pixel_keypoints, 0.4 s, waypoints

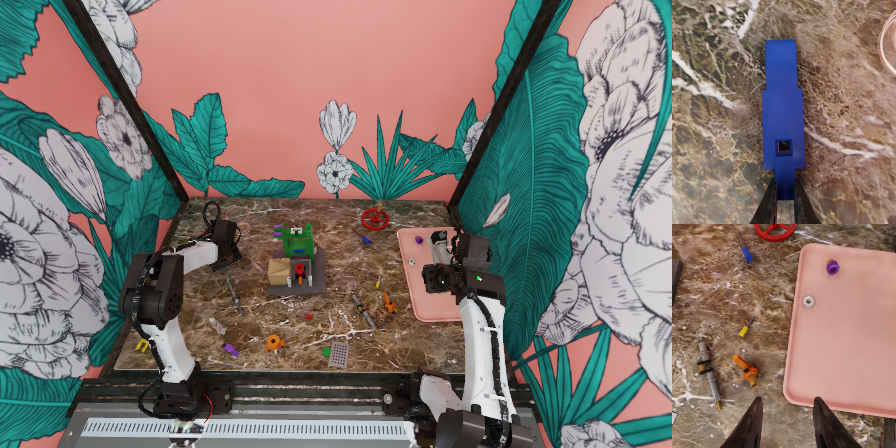R 257 136 781, -12 7 99, 99 -11 12, 35. L -397 128 1037, -29 22 93, 82 -43 36, 13. Camera 910, 2 -63 -78

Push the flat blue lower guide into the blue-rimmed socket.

R617582500585576501602572500 L385538470390544471385547475
